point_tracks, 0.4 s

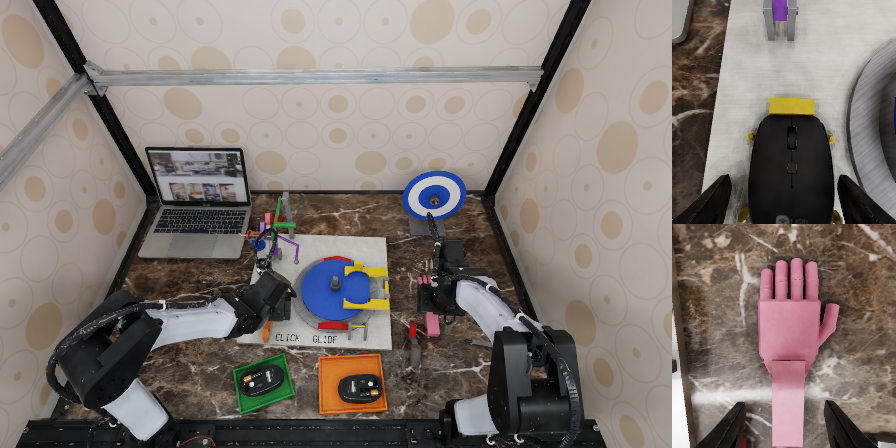R 247 204 899, 2 40 92, 100 6 -4, 59. L -174 202 938, 1 4 100, 100 3 -1, 82. Camera 879, 0 -65 -76
0: (447.0, 294.7, 0.789)
1: (418.3, 304.1, 0.901)
2: (450.1, 306.2, 0.898)
10: (259.9, 309.8, 0.818)
11: (289.2, 301.3, 0.938)
12: (250.6, 300.2, 0.938)

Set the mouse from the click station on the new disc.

0: (447.0, 294.8, 0.789)
1: (418.2, 304.2, 0.901)
2: (450.1, 306.3, 0.898)
10: (260.7, 308.0, 0.823)
11: (291.3, 300.2, 0.941)
12: (252.8, 298.8, 0.945)
